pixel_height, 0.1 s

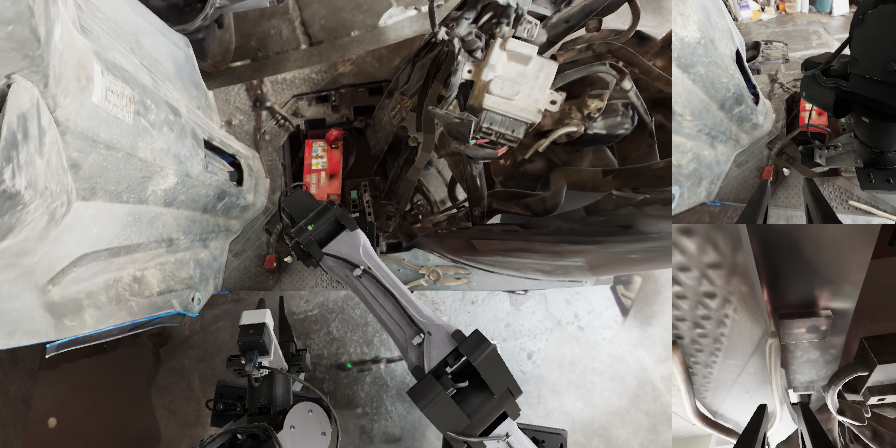R 25 742 65, 36 93 2, 2 -3 100, 22. L -126 580 -22, -9 38 92, 100 2 9, 25. Camera 785, -6 98 16, 100 6 0

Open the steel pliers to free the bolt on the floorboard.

R369255070502500503506
